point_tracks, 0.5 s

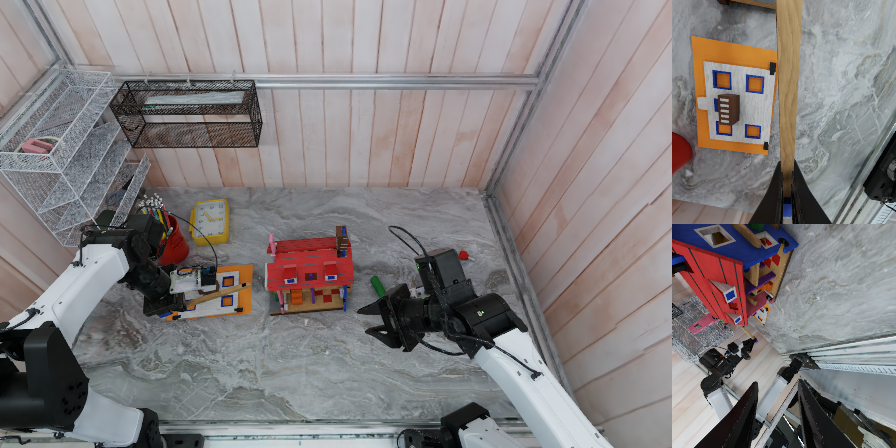R 62 181 696, -71 25 65, 35 94 3, 38. L -345 181 825, 18 59 78, 26 74 -62, 9. Camera 877, 0 -64 -77
0: (424.5, 314.7, 0.618)
1: (363.4, 305.8, 0.695)
2: (374.2, 334.8, 0.697)
10: (149.9, 279.8, 0.731)
11: (180.8, 311.4, 0.816)
12: (180.8, 299.8, 0.834)

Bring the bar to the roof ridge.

0: (416.0, 334.8, 0.594)
1: (357.5, 307.0, 0.675)
2: (367.7, 332.0, 0.693)
10: (166.2, 285.2, 0.665)
11: (204.3, 309.8, 0.760)
12: (204.7, 300.6, 0.771)
